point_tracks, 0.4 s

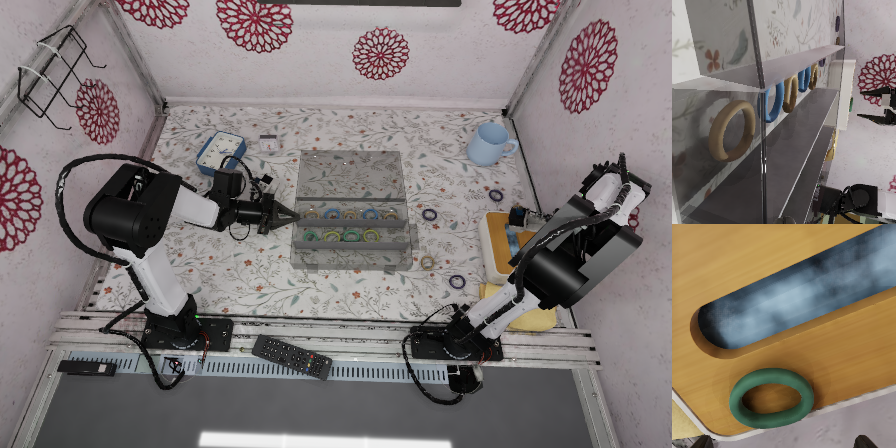R 485 60 813, 1 51 86, 45 -77 45, 62. L -106 -17 909, 94 10 32, 32 -49 -81, 0. Camera 831, 0 -50 -86
0: (576.6, 223.4, 0.710)
1: (543.5, 264.9, 0.794)
2: (550.0, 236.4, 0.831)
10: (247.0, 212.4, 0.871)
11: (295.6, 215.4, 0.901)
12: (293.9, 219.3, 0.918)

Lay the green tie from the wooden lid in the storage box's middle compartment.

0: (576.4, 224.2, 0.709)
1: (542.4, 265.7, 0.793)
2: (549.1, 237.0, 0.831)
10: (246.7, 214.0, 0.875)
11: (294.9, 217.3, 0.909)
12: (292.9, 221.3, 0.924)
